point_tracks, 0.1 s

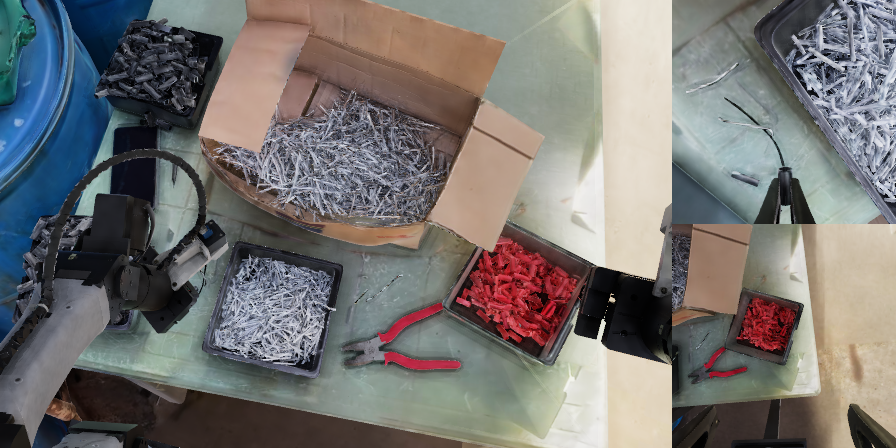R 290 80 596, 11 -6 99, 97 23 -10, 93. L -210 96 870, 26 16 95, 66 69 -30, 10. Camera 896, 0 -39 -92
0: (694.1, 336.2, 0.477)
1: (577.7, 292.5, 0.601)
2: (696.7, 321.4, 0.590)
10: (139.0, 286.8, 0.756)
11: (193.1, 300.1, 0.866)
12: (180.8, 284.8, 0.875)

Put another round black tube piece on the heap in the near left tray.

0: (694.1, 336.3, 0.477)
1: (577.6, 292.5, 0.601)
2: (696.7, 321.5, 0.590)
10: (88.1, 266.4, 0.703)
11: (145.9, 277.6, 0.818)
12: (130.9, 265.7, 0.823)
